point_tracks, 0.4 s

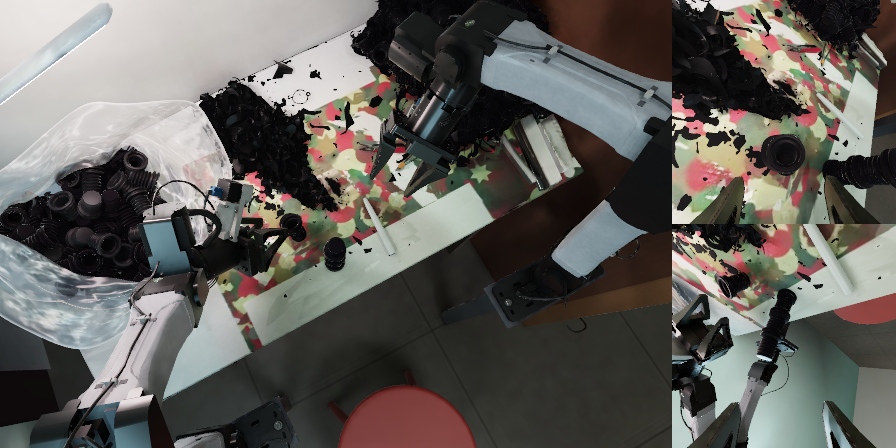R 85 -64 665, -45 73 52, 89 41 21, 59. L -112 9 753, 64 -36 68, 77 29 -57, 58. Camera 798, 0 -29 -96
0: (438.0, 112.8, 0.603)
1: (369.5, 169.9, 0.657)
2: (414.7, 192.2, 0.674)
10: (211.4, 258.5, 0.671)
11: (286.2, 236.3, 0.730)
12: (254.6, 222.5, 0.775)

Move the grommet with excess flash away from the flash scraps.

0: (438.1, 112.8, 0.604)
1: (369.6, 169.8, 0.658)
2: (414.6, 192.2, 0.674)
10: (212.5, 262.9, 0.677)
11: (287.3, 241.8, 0.735)
12: (256.5, 228.1, 0.781)
